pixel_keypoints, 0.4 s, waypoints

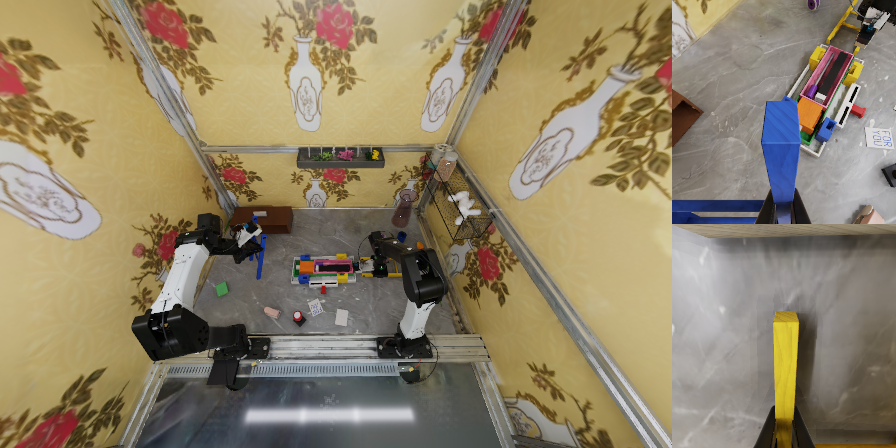R 191 237 944, 1 65 76, 0 -76 65, 10. L -296 93 765, 63 14 76, 53 64 -56, 10. Camera 893, -1 -65 -76

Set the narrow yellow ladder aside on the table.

R544556502540577508540572498 L391534499425538504422533495
